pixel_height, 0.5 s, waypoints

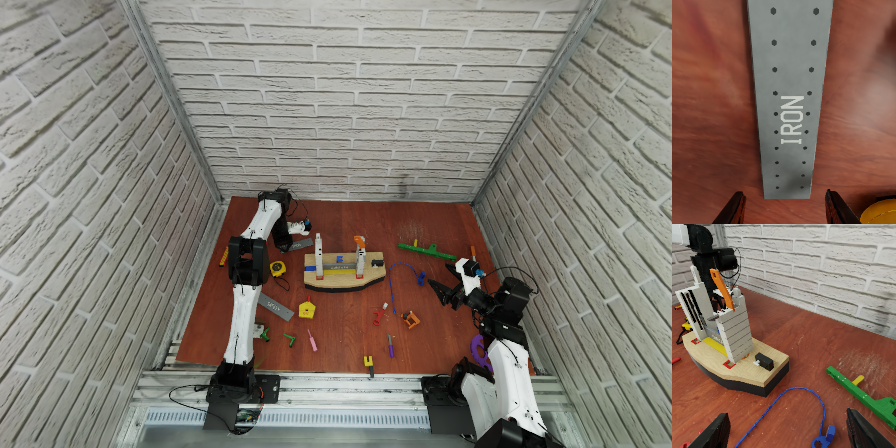R 316 703 369, -61 21 76, 77 -2 63, 76. L -190 883 592, 0 100 -3, 33 -3 -94, 52. Camera 915, 1 79 62, 100 -2 0

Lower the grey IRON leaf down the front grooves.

R441275212500500500499 L285246015501500500501
